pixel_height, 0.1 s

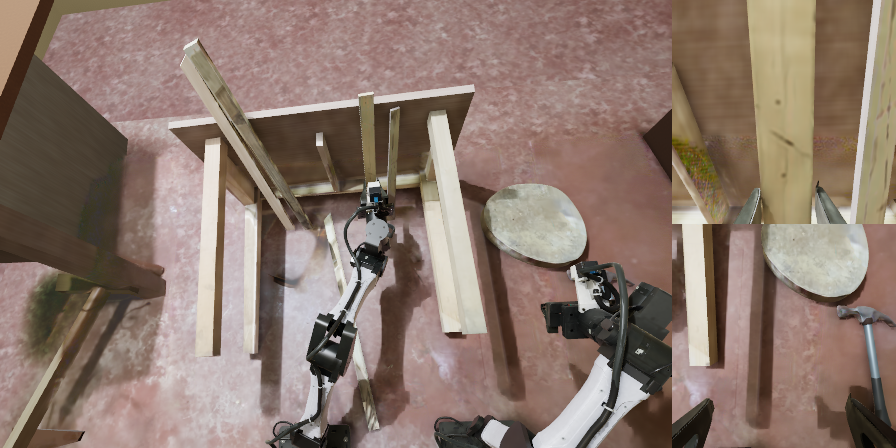R 384 838 143, 0 87 48, 100 -1 3, 92. L -23 912 514, -7 -7 100, 100 3 7, 33. Camera 1150, -13 91 40, 99 14 0

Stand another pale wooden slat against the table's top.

R569307312500500500500 L370183231501502503467
